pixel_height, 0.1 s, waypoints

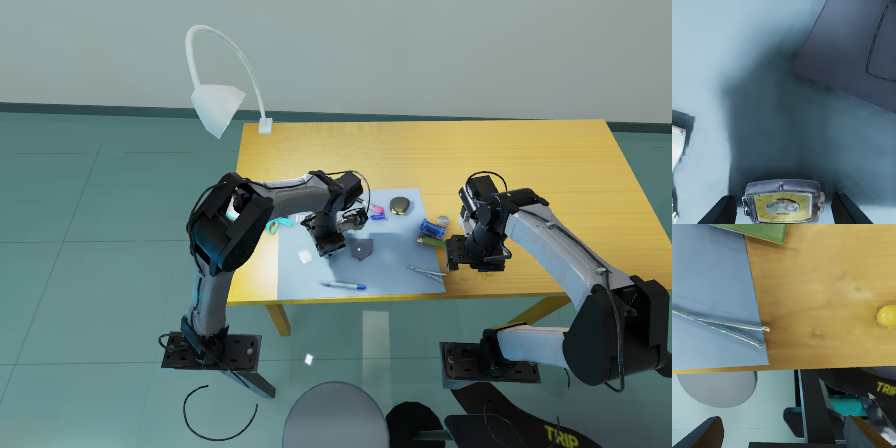R 298 769 338, -1 100 -1, 100 1 -3, 69. L -25 857 436, -2 100 -1, 43 0 -90, 58. Camera 873, 1 86 50, 100 -1 0

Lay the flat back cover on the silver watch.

R465267104500501499502 L324240048500501499499
